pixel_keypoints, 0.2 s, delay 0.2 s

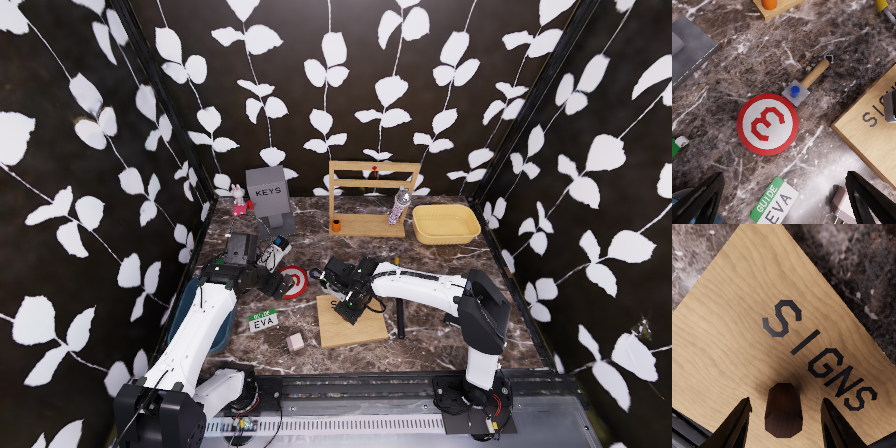R 44 261 824, -10 59 80, 59 -61 52, 50. L -165 148 790, 31 17 94, 83 44 -35, 94. Camera 873, 1 -64 -77

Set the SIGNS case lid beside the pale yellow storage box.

R521610509509644511521621504 L418578500458593500428563500
